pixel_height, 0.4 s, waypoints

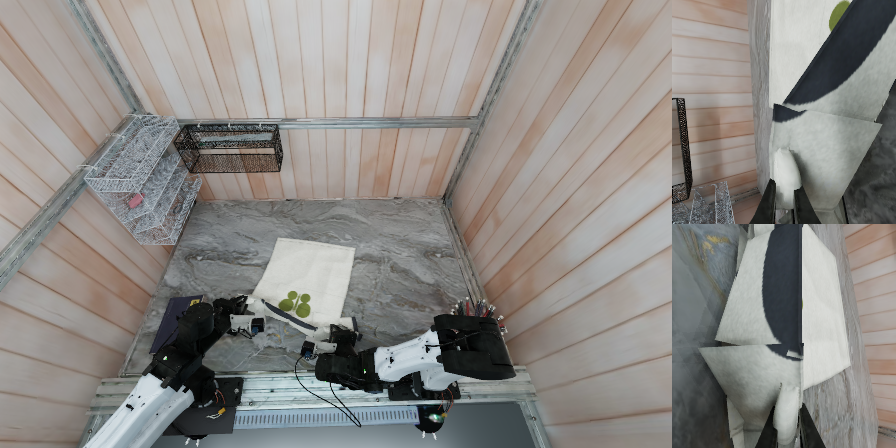R -14 841 273, -34 51 79, 23 -77 60, 14. L -279 775 340, 33 46 83, -5 88 -47, 12. Camera 900, 0 77 63, 100 1 0

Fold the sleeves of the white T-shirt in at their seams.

R353330052506493486498 L261323075462506497498
